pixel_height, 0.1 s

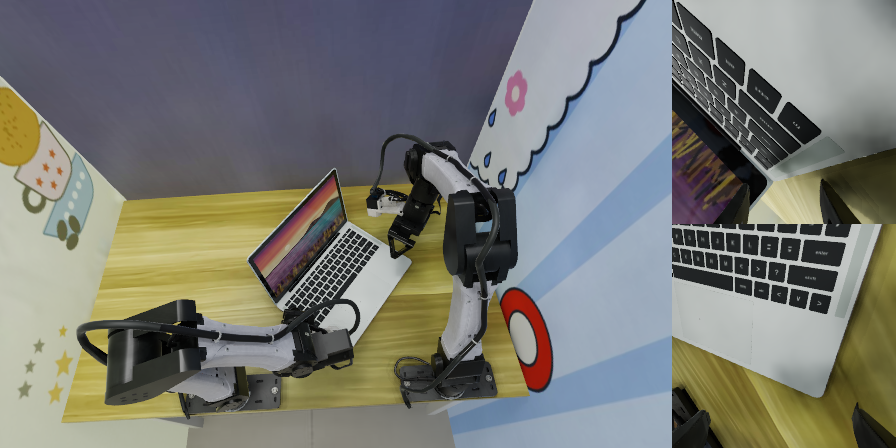R 142 783 438, -26 92 -30, 43 39 82, 89. L -119 840 271, -21 72 66, -21 62 -75, 44. Camera 867, -2 84 54, 100 2 0

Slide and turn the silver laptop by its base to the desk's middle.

R400244084500500500499 L298314033498502499501
